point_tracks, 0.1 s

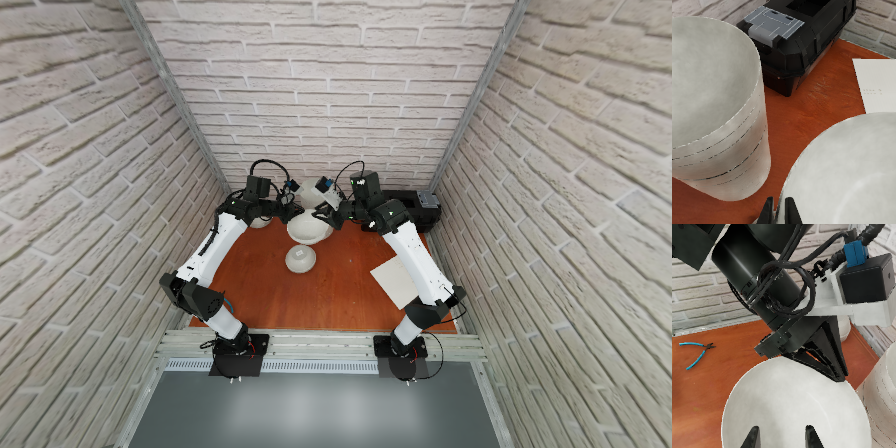R -60 -38 598, -86 1 50, 32 -76 56, 23. L -134 -53 736, 70 -1 71, 56 62 -54, 5. Camera 877, 1 -64 -77
0: (351.6, 210.2, 0.538)
1: (314.3, 216.9, 0.586)
2: (319.5, 207.1, 0.610)
10: (272.0, 208.5, 0.651)
11: (302.8, 212.1, 0.729)
12: (299.8, 208.2, 0.743)

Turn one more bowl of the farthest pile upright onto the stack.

0: (363.1, 201.1, 0.584)
1: (324.7, 199.9, 0.610)
2: (330.0, 192.0, 0.638)
10: (263.7, 201.8, 0.602)
11: (291.0, 195.0, 0.698)
12: (286.7, 193.2, 0.705)
